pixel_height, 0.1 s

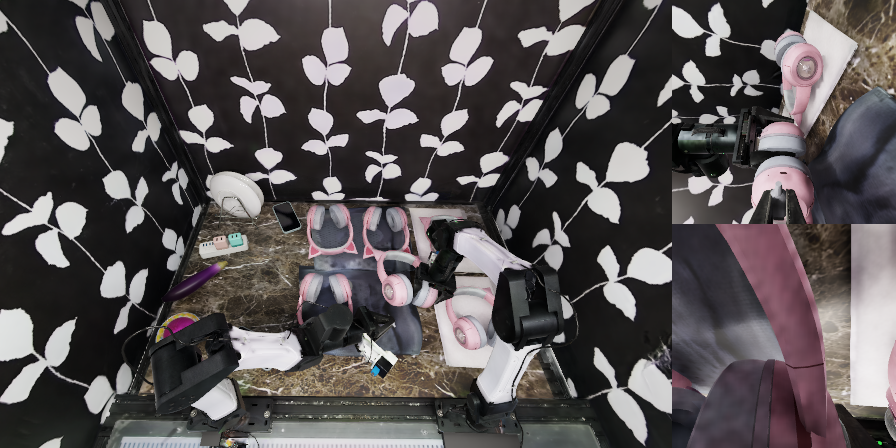R 273 802 395, -22 95 -23, 94 14 -31, 58. L 144 737 291, 90 28 33, -22 95 -22, 10. Camera 897, 1 77 64, 100 -2 0

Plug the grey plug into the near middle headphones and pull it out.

R425296094500500500459 L397320149499506498490
